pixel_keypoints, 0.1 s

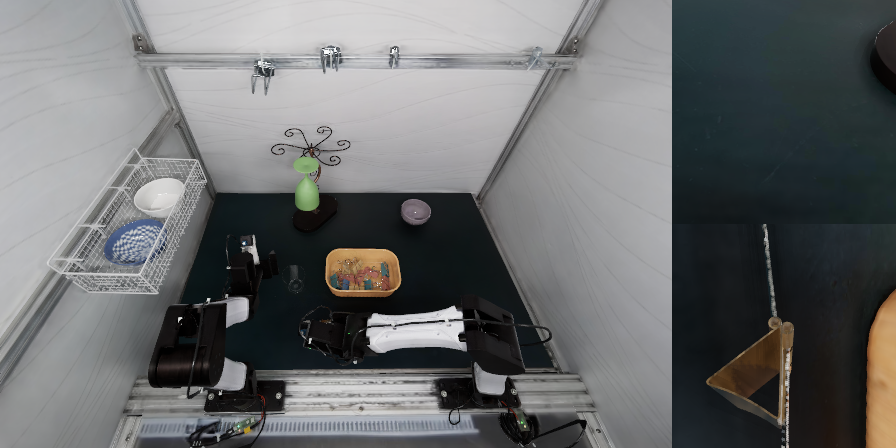R 11 288 804, -10 9 99, 9 -99 10, 2. L -253 105 924, -6 -42 90, 99 -11 1, 88. Camera 880, 1 -64 -77

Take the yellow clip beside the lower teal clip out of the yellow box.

R508673517502661515502642515 L416580500441545500406551500
